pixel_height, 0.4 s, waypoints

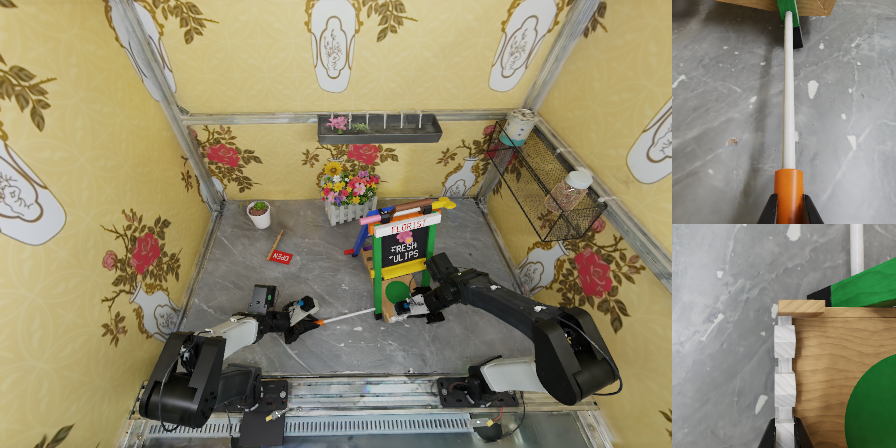R 213 824 342, -48 88 1, -24 -14 96, 10. L -77 836 320, 83 54 17, 25 -8 -96, 16. Camera 889, -1 76 65, 100 1 0

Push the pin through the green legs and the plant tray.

R410314065500500500498 L317323052501499501484
